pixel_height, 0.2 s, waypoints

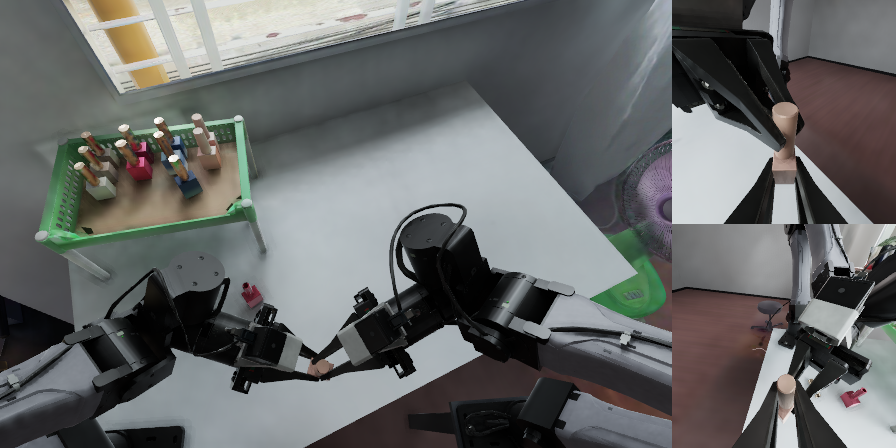R 1 435 53, -86 25 -45, -48 -9 87, 17. L -18 480 56, 92 30 -25, -27 3 -96, 20. Camera 622, 2 87 49, 100 -3 0

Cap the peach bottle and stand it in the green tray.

R325357182495531496483 L312360154496472496480
